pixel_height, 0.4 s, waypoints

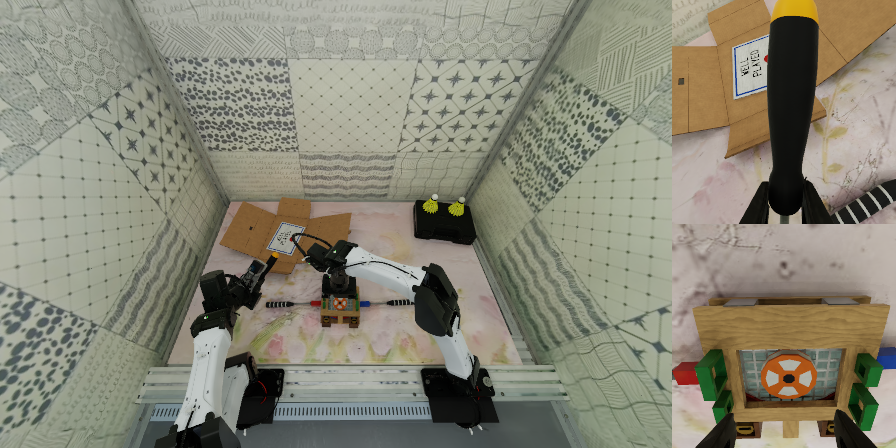R 13 776 327, 1 100 -1, 100 -1 -3, 61. L -249 727 360, 27 57 77, 84 24 -48, 20. Camera 859, 0 77 63, 100 0 0

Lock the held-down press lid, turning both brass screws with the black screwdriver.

R345270208522477529491 L295254204550550487487
